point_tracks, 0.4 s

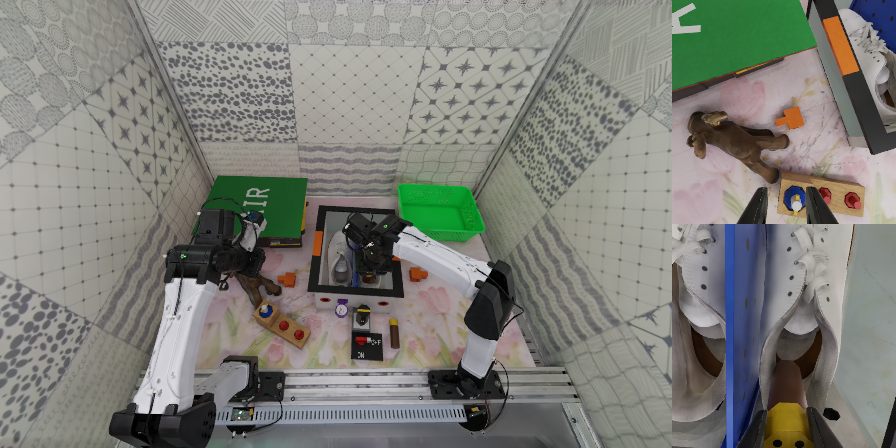R 100 141 823, -4 48 88, 100 0 4, 26. L -205 88 706, 19 10 98, 94 28 -21, 26. Camera 886, 2 -63 -77
0: (375.5, 255.6, 0.718)
1: (361.4, 270.6, 0.822)
2: (376.5, 270.4, 0.824)
10: (231.1, 259.1, 0.588)
11: (264.9, 260.6, 0.701)
12: (249.5, 255.2, 0.710)

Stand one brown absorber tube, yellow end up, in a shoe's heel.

0: (377.5, 256.8, 0.716)
1: (366.6, 270.2, 0.822)
2: (373.2, 270.2, 0.823)
10: (231.1, 259.2, 0.588)
11: (264.9, 260.6, 0.701)
12: (249.5, 255.2, 0.710)
